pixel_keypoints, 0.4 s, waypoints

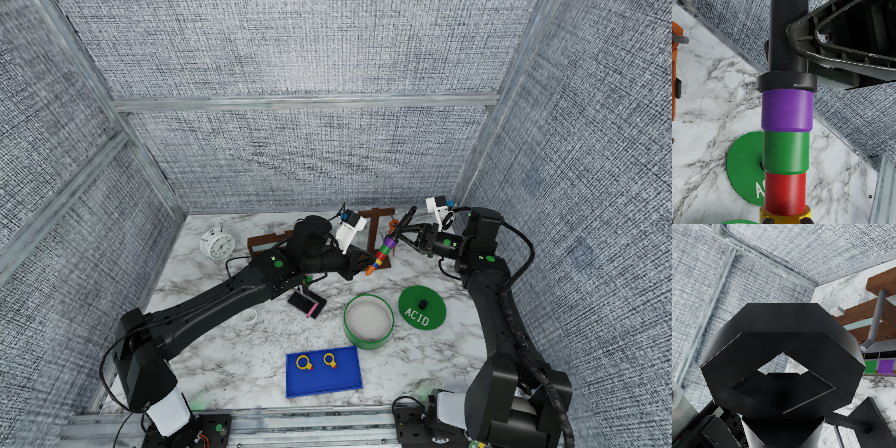R 158 21 680, -87 -25 42, 34 30 89, 20. L 82 82 664, 87 2 50, 47 26 -84, 12. Camera 846, -1 -66 -76

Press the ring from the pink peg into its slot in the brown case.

R612533498561512507562516482 L489557494535554502531550486
